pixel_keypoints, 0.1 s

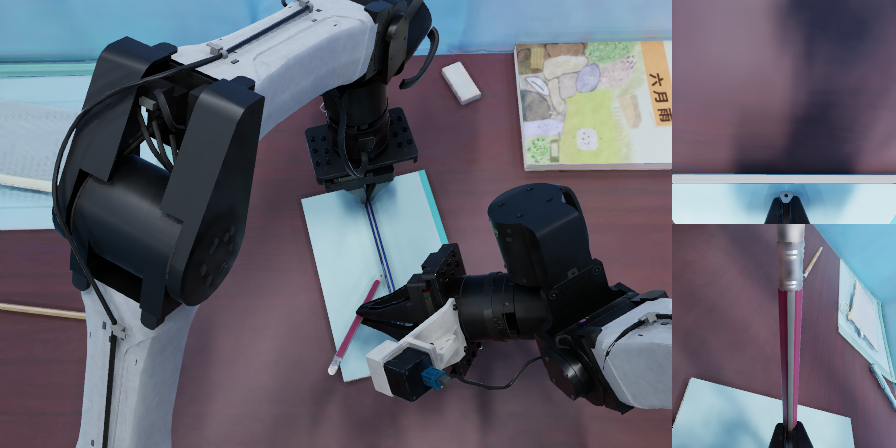R 33 84 656, -85 11 51, -29 -91 -29, 6. L 32 -35 764, 9 53 84, 97 -23 4, 6. Camera 699, -7 -42 -91

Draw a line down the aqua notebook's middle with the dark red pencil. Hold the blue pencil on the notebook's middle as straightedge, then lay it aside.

R665650496546671501540643505 L521344506538445506521451506
